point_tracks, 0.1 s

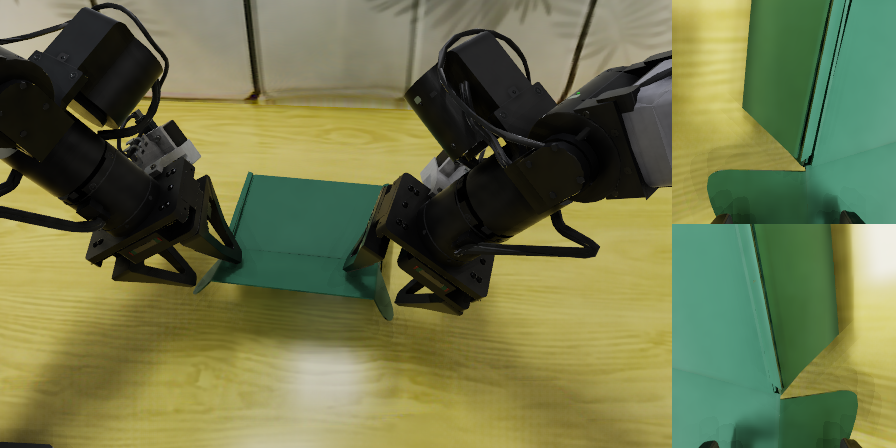R 41 47 547, -52 44 74, 80 55 23, 56. L -118 35 561, 54 54 64, 84 -40 -37, 52. Camera 514, 0 -67 -75
0: (473.1, 216.3, 0.459)
1: (347.6, 252.9, 0.538)
2: (414.2, 298.5, 0.556)
10: (104.5, 185.5, 0.484)
11: (237.7, 246.6, 0.547)
12: (178.6, 275.9, 0.574)

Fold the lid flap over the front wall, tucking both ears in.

0: (469.6, 213.2, 0.464)
1: (345.4, 254.3, 0.541)
2: (411.7, 301.1, 0.557)
10: (115.8, 182.6, 0.485)
11: (246.5, 248.0, 0.547)
12: (185.0, 278.8, 0.572)
